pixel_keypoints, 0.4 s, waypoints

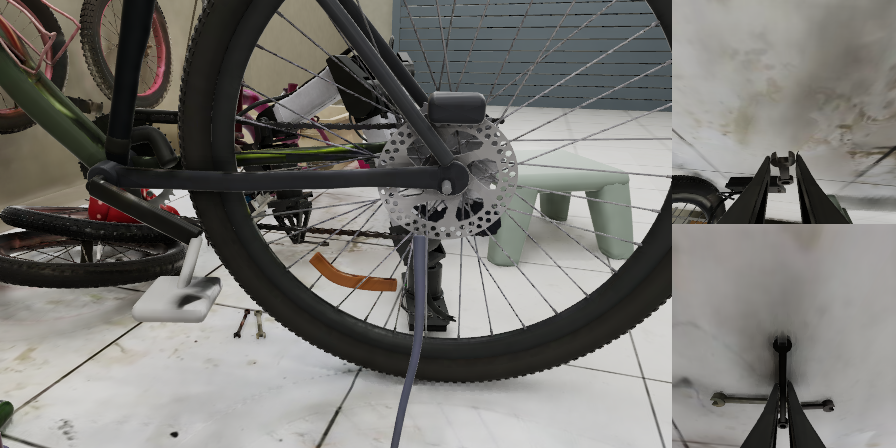R 142 -155 1910, 1 95 31, 100 2 -9, 7. L -82 28 1186, 17 97 18, 34 -23 91, 24. Camera 470, 0 -95 -32

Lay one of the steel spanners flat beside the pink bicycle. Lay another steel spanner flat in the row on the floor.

R542384500539435499543435500 L478421615486490612486494632
